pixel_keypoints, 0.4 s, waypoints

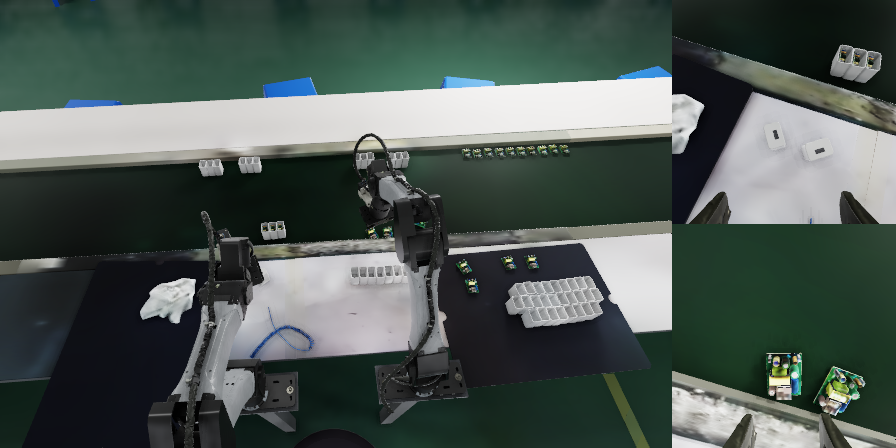R 121 -2 1133, -6 43 90, 91 -35 22, 40. L -247 116 898, -26 -7 96, 92 -33 22, 66. Camera 984, -1 -56 -83

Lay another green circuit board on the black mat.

R540480542528514535543504535 L402585500420558501385579499
